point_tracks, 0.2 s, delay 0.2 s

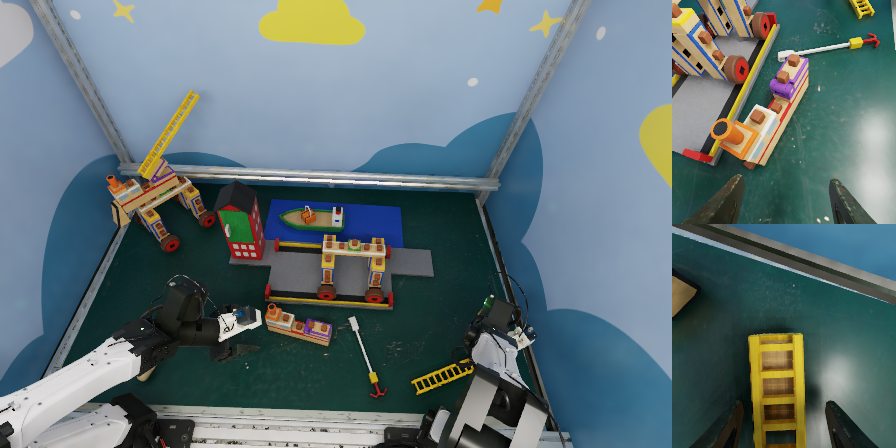R 372 329 880, 41 46 79, 33 73 -60, 57. L -185 245 811, 73 22 65, 21 83 -52, 61. Camera 901, 3 -62 -78
0: (484.8, 350.1, 0.785)
1: (479.9, 344.6, 0.903)
2: (498.4, 375.1, 0.856)
10: (201.6, 331.9, 0.732)
11: (255.0, 351.9, 0.790)
12: (251.9, 316.1, 0.831)

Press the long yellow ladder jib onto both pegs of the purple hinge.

0: (483.8, 350.3, 0.788)
1: (477.8, 343.7, 0.907)
2: (496.3, 374.0, 0.862)
10: (201.6, 331.8, 0.732)
11: (255.1, 352.0, 0.789)
12: (251.9, 315.9, 0.832)
